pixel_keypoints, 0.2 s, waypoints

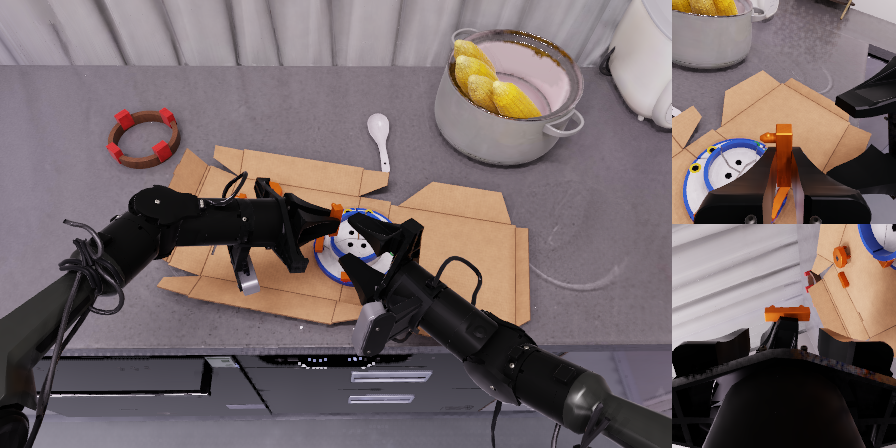R 24 24 600, -69 -55 48, -16 75 64, 65. L -12 -3 629, 87 0 50, 37 66 -66, 10. Camera 711, 0 -52 -85

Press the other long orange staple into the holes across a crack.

R590615500526489498513564502 L407495495495504498490489487
